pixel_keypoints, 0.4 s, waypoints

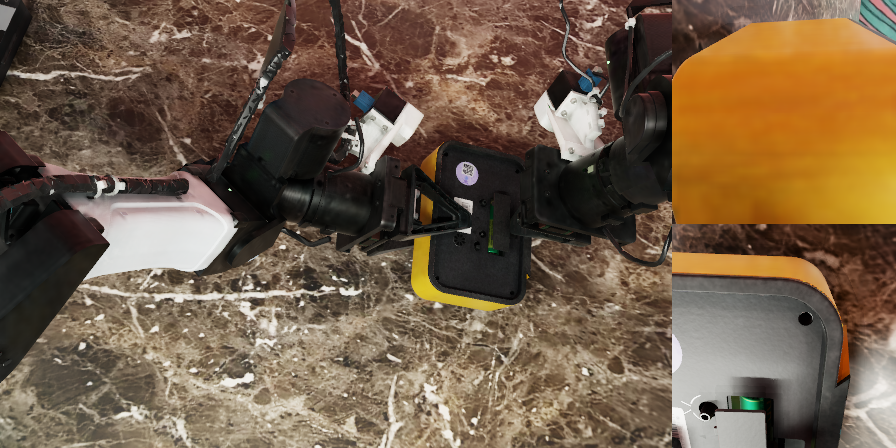R 168 -1 725, -40 27 87, 91 20 36, 0. L 102 1 744, 92 20 33, 38 -25 -89, 40. Camera 754, 0 -31 -95

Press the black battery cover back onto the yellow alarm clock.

R778443501677499503692504501 L491464501620494513596513493
